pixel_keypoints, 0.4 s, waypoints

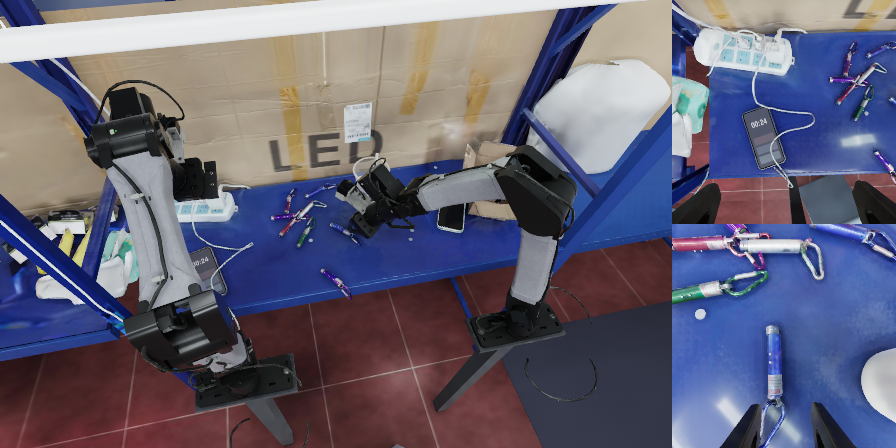R 51 0 974, -47 23 85, 58 -65 50, 36. L -282 -60 692, -7 16 98, 99 -14 9, 92. Camera 815, -1 -62 -79

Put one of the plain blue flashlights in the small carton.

R540479492506506487519483493 L328425500
